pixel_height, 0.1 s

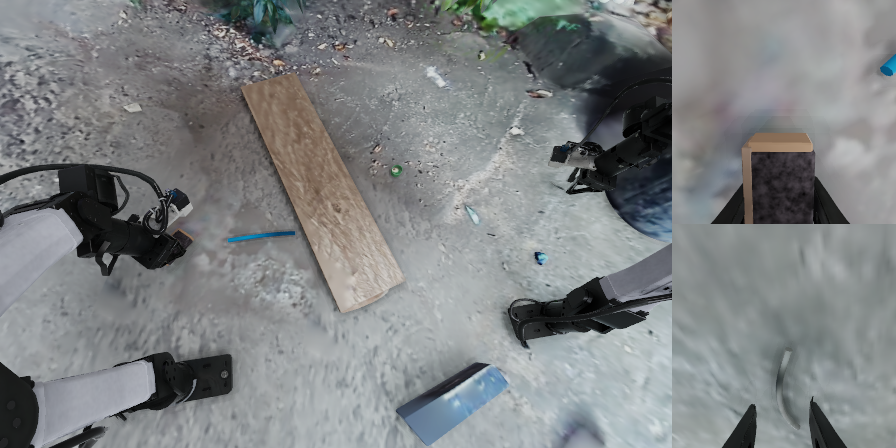R 681 606 354, 2 100 -1, 42 0 91, 35. L -305 602 160, 18 97 14, 84 -8 -54, 39. Camera 632, 7 93 35, 100 -8 0

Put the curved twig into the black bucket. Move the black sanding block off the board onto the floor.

R569188016498499500499 L172249026499500502494
